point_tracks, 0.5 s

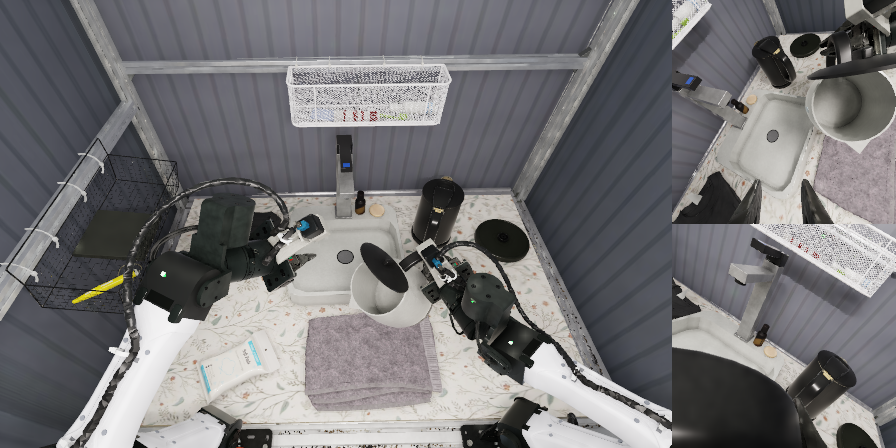R 193 62 751, -31 -64 70, 82 -56 -14, 15. L -53 46 636, 64 -7 77, 42 86 -27, 29. Camera 888, -1 -64 -77
0: (459.2, 298.1, 0.667)
1: (420.6, 257.8, 0.754)
2: (434.6, 248.9, 0.749)
10: (251.1, 259.4, 0.544)
11: (311.7, 262.1, 0.630)
12: (300.8, 237.7, 0.643)

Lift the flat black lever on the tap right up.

0: (462.6, 289.6, 0.676)
1: (430.5, 242.7, 0.750)
2: (439.3, 240.6, 0.753)
10: (242.2, 237.3, 0.597)
11: (302.6, 235.8, 0.676)
12: (295.9, 210.3, 0.675)
